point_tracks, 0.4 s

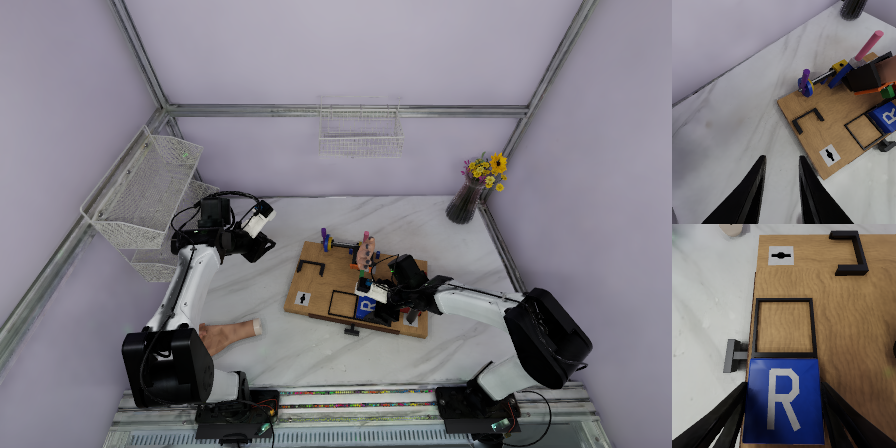R 100 242 869, -64 39 67, 20 -75 63, 70. L -192 48 820, 45 3 89, 76 52 -40, 34. Camera 883, 1 -63 -77
0: (401.6, 297.0, 0.789)
1: (367.7, 320.6, 0.841)
2: (371.6, 292.3, 0.897)
10: (234.3, 242.0, 0.713)
11: (273.6, 246.4, 0.809)
12: (260.7, 235.9, 0.831)

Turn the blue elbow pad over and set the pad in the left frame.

0: (404.7, 309.1, 0.734)
1: (368.4, 326.9, 0.795)
2: (370.8, 310.2, 0.827)
10: (234.3, 242.1, 0.713)
11: (273.5, 246.4, 0.809)
12: (260.7, 235.9, 0.831)
